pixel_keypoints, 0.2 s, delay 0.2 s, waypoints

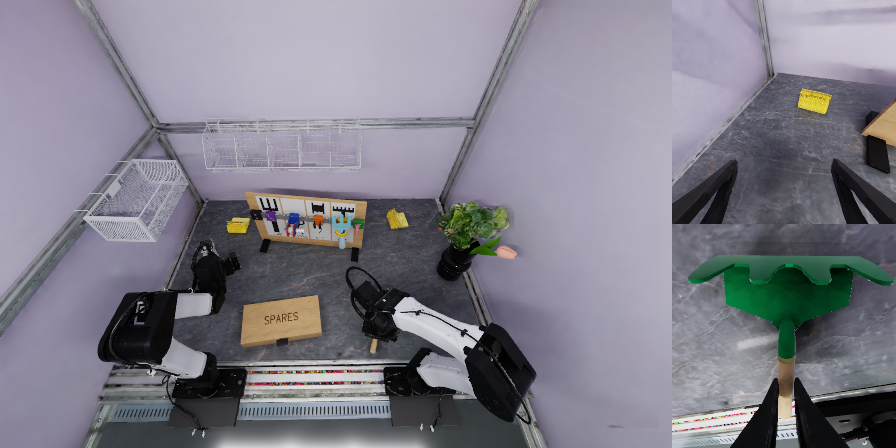R 128 349 817, -3 62 79, 96 23 -15, 15. L -430 119 930, -37 -43 83, 92 -27 28, 93. Camera 886, -1 -63 -77

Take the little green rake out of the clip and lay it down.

R547652511539668507546672508 L381578500
